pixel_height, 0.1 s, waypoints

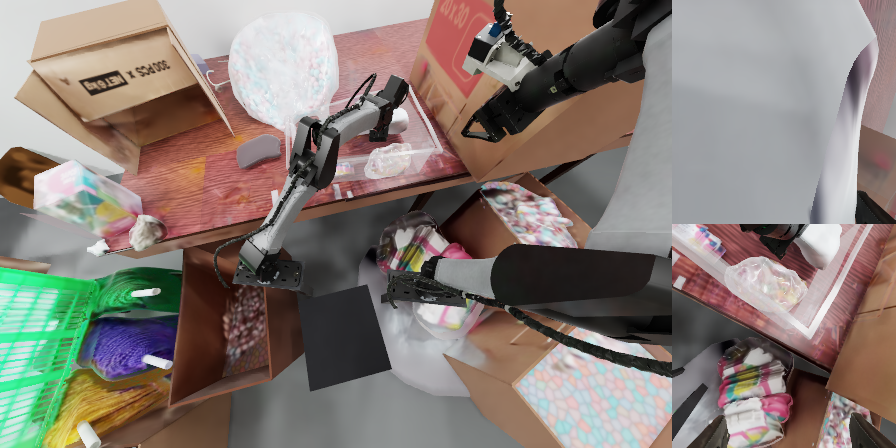R 265 255 333, -12 84 53, 73 -29 62, 72. L 135 508 659, 9 68 73, 3 -73 68, 85. Camera 585, -5 91 42, 100 5 0

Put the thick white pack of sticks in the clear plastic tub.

R482118331500500500499 L376131051495502504460
